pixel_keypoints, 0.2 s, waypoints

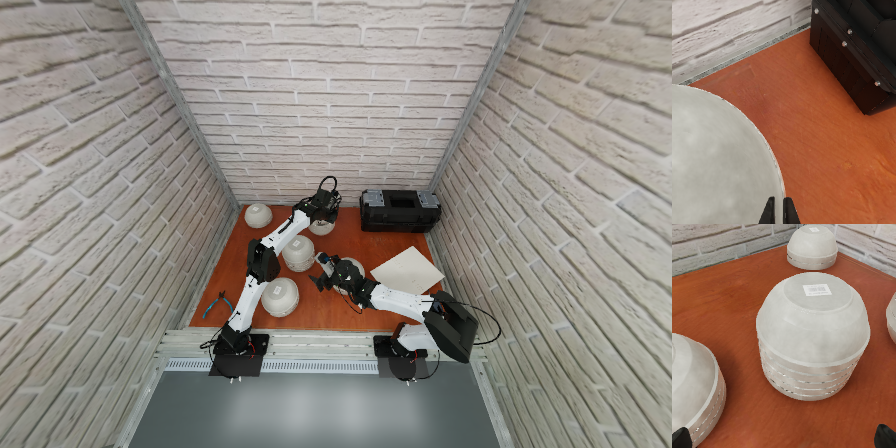R -71 180 779, -74 -20 64, 60 -63 50, 93. L -17 -49 957, 35 -1 94, 87 38 -32, 4. Camera 877, 1 -64 -77

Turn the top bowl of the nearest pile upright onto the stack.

R495599467465613458478575473 L487490533497493532496492528
